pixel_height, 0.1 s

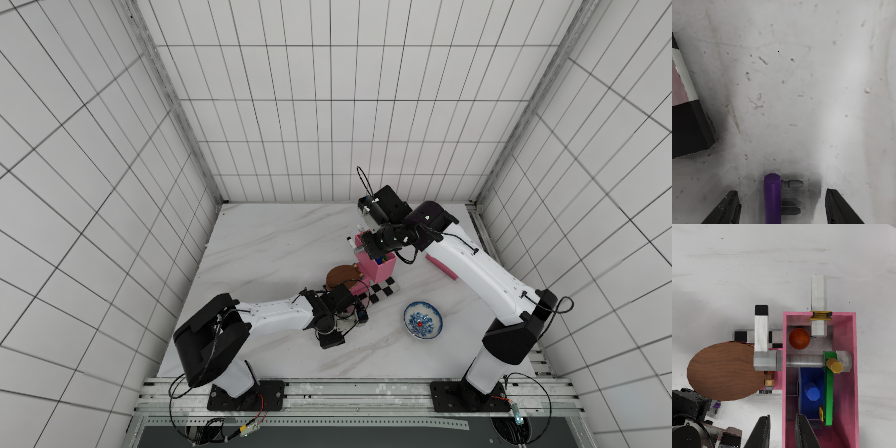R 94 594 427, -24 86 44, 89 1 46, 18. L -5 857 279, 23 97 5, 22 -1 -97, 53. Camera 882, 0 76 64, 100 0 0

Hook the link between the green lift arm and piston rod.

R372245288500500500501 L337335016501501499501
